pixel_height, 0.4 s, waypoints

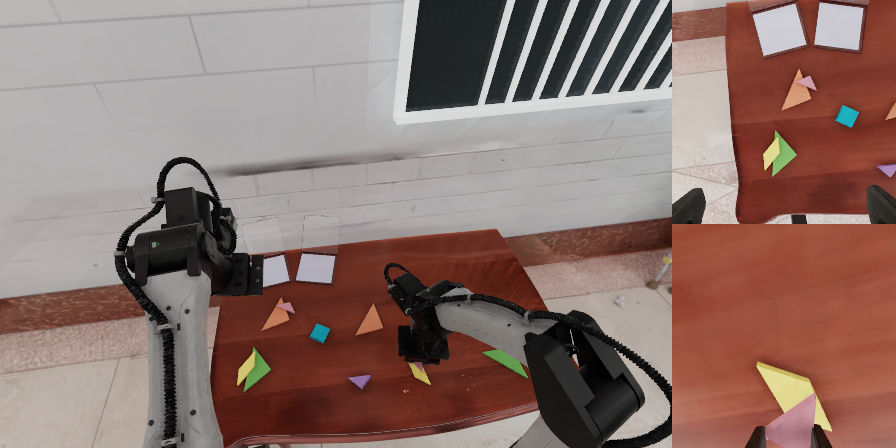R 166 779 333, -1 100 1, 99 1 -10, 25. L -203 516 368, -1 89 46, 100 0 2, 94. Camera 824, -2 71 70, 100 2 0

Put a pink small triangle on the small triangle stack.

R398363065500413499496 L232281308
